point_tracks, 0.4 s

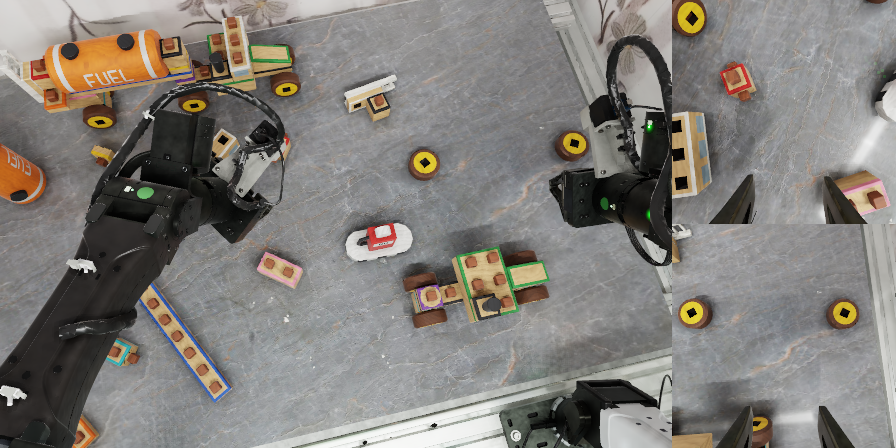R 320 -54 641, -7 -25 97, 99 -14 4, 47. L -119 -39 686, 33 -10 94, 72 66 -19, 50. Camera 759, 0 -27 -96
0: (634.2, 201.6, 0.525)
1: (549.8, 187.1, 0.640)
2: (597.8, 180.1, 0.642)
10: (203.5, 201.4, 0.573)
11: (269.9, 213.0, 0.679)
12: (236.4, 181.3, 0.692)

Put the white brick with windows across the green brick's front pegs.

0: (634.4, 201.4, 0.525)
1: (549.6, 186.9, 0.640)
2: (598.2, 179.9, 0.642)
10: (172.8, 183.8, 0.586)
11: (242.5, 193.9, 0.693)
12: (207.2, 164.9, 0.705)
